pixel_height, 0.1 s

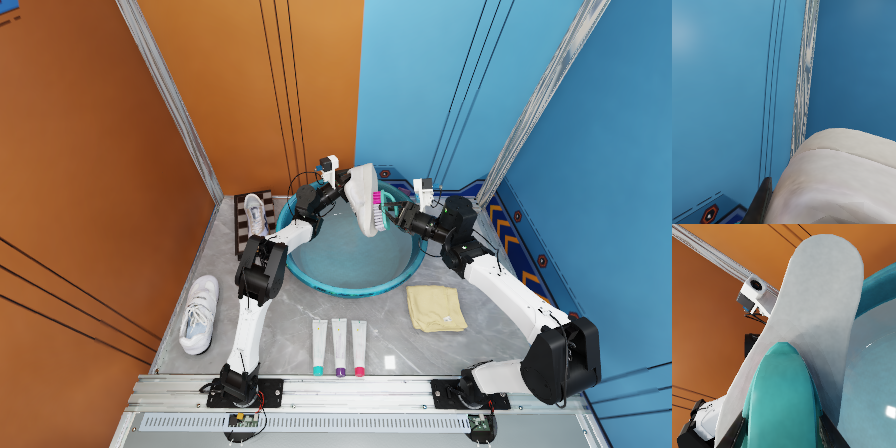R 133 548 506, -82 9 57, 38 83 41, 44. L 68 552 669, 80 -39 45, 46 -9 -88, 15. Camera 882, 0 77 64, 100 0 0

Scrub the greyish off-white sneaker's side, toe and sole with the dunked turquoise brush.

R384199335499496498490 L360172332502504501485
